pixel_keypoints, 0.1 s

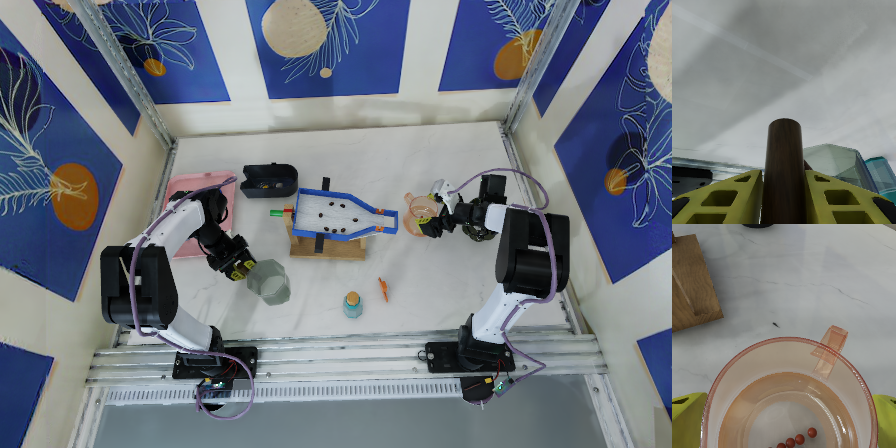R 243 -39 1005, -75 -12 65, 48 -77 41, 82. L -224 122 932, 42 65 63, 78 -62 12, 19. Camera 935, -5 -52 -86

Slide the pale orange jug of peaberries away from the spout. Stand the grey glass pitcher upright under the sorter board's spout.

R632459511583466514597433507 L372518397417554395409565404
